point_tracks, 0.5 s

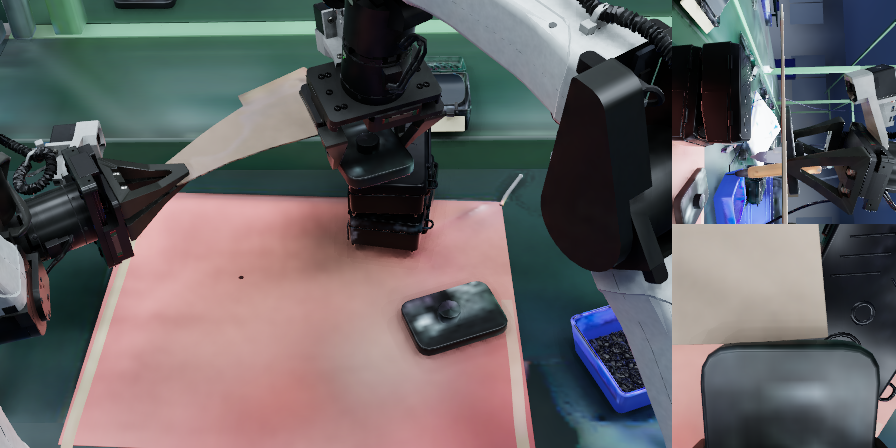R 29 -73 823, -3 56 83, 93 -28 23, 65. L -150 -45 823, 87 -38 31, -4 -69 -72, 2. Camera 704, -4 -70 -71
0: (376.6, 53.5, 0.723)
1: (325.0, 158.0, 0.813)
2: (408.8, 134.4, 0.832)
10: (50.5, 224.4, 0.786)
11: (173.5, 167.3, 0.815)
12: (177.6, 184.8, 0.831)

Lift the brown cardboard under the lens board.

0: (377.4, 54.2, 0.747)
1: (331.5, 146.1, 0.843)
2: (399.0, 127.9, 0.858)
10: (62.4, 242.2, 0.782)
11: (192.5, 198.9, 0.801)
12: (195.8, 214.9, 0.815)
